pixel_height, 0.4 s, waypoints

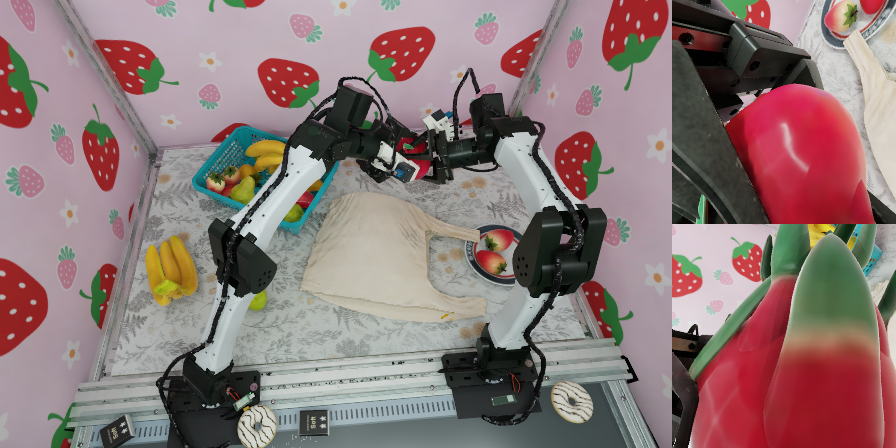R 141 624 556, -93 36 10, 37 92 13, 76. L 131 613 574, 80 53 28, -40 82 -42, 82. Camera 900, -2 84 54, 100 2 0

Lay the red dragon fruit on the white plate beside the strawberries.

R408163276500499501494 L403155284500499501509
